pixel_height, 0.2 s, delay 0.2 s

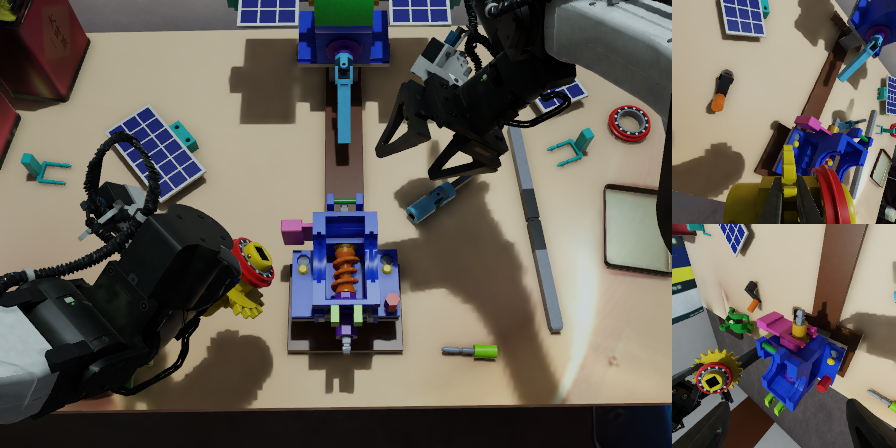R 79 642 370, -64 74 -20, 75 66 3, 81. L -139 640 248, 13 78 61, 76 -48 45, 10. Camera 856, -1 91 41, 100 1 0

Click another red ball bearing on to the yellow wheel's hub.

R457153189507498490501 L208261218500500500490
